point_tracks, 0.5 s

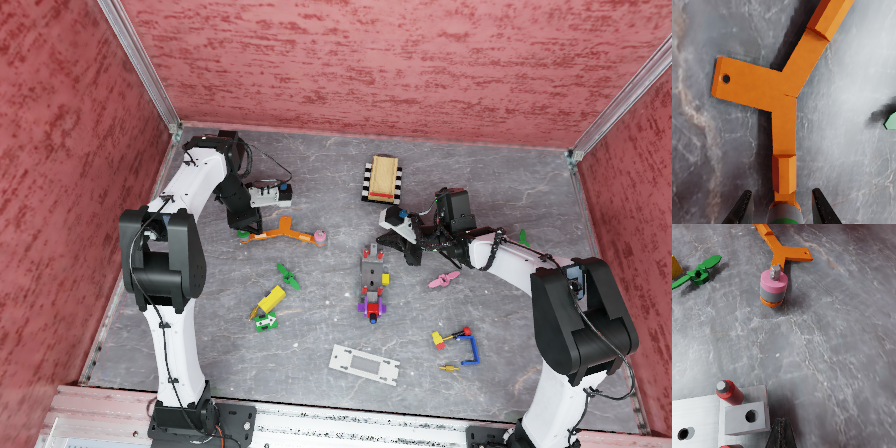R 107 39 850, -83 7 55, 23 -86 46, 0. L -188 2 872, 24 55 80, 23 77 -60, 35. Camera 827, 1 -47 -88
0: (432.8, 238.3, 0.784)
1: (381.3, 244.5, 0.846)
2: (382.8, 236.9, 0.855)
10: (233.4, 193.7, 0.776)
11: (258.1, 234.0, 0.855)
12: (255.7, 216.1, 0.888)

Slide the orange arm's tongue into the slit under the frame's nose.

0: (426.6, 240.2, 0.798)
1: (376.4, 245.4, 0.860)
2: (378.0, 237.9, 0.869)
10: (233.5, 194.3, 0.776)
11: (258.1, 234.4, 0.856)
12: (255.8, 217.0, 0.888)
